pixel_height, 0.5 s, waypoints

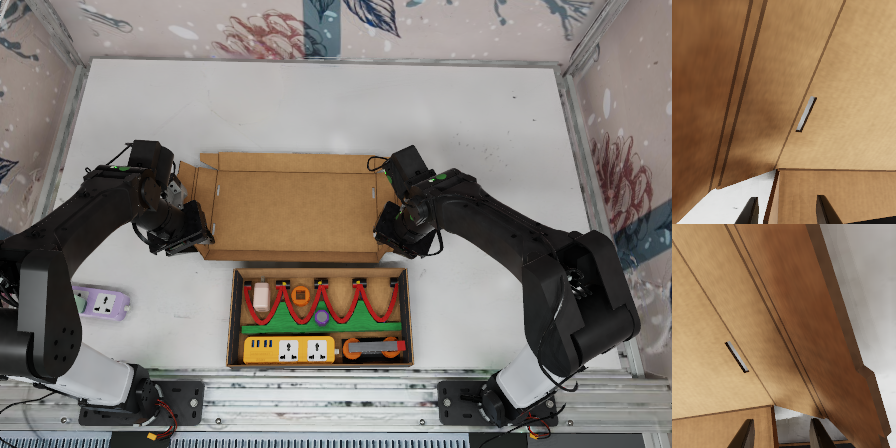R 120 811 296, -22 97 3, 88 22 -42, 33. L -235 807 293, 29 96 1, 90 -28 33, 33. Camera 847, 2 92 38, 100 -2 0

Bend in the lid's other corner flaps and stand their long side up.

R393217090502472508508 L189216090502516499508
